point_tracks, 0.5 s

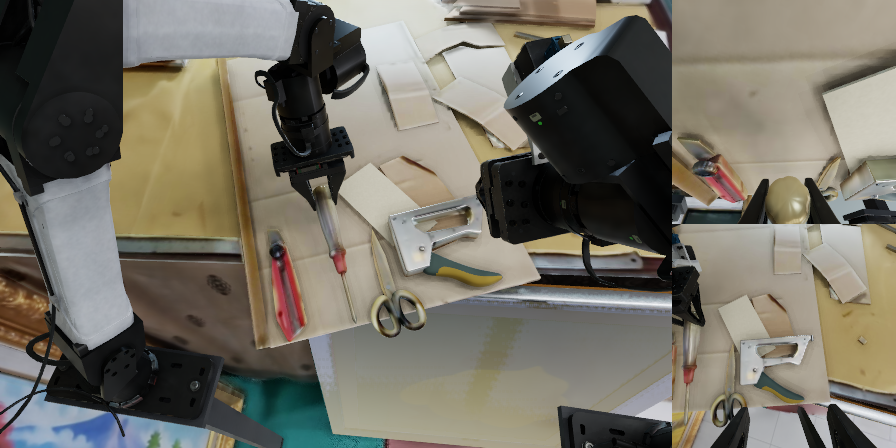R 172 -38 419, -8 -14 99, 98 -20 5, 56. L -18 -36 611, 16 73 66, 97 -24 3, 26. Camera 562, -7 -52 -85
0: (594.7, 194.2, 0.300)
1: (474.6, 192.9, 0.417)
2: (549.4, 177.5, 0.421)
10: (305.6, 124.5, 0.532)
11: (339.0, 195.1, 0.612)
12: (307.4, 203.0, 0.611)

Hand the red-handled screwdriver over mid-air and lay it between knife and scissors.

0: (599.2, 200.8, 0.307)
1: (478.6, 206.9, 0.423)
2: (551.0, 188.2, 0.428)
10: (303.1, 143.1, 0.560)
11: (323.9, 214.3, 0.635)
12: (310.7, 217.2, 0.633)
